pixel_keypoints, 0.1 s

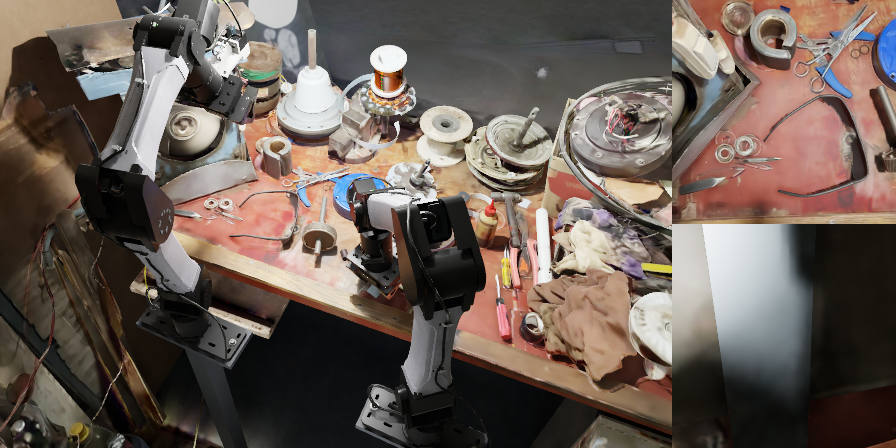R 85 120 1161, 9 60 80, 72 51 -46, 56. L -195 -207 1057, 19 22 96, 90 34 -25, 92. Camera 999, 0 -64 -77

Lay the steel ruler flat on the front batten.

R542540506527571508558605508
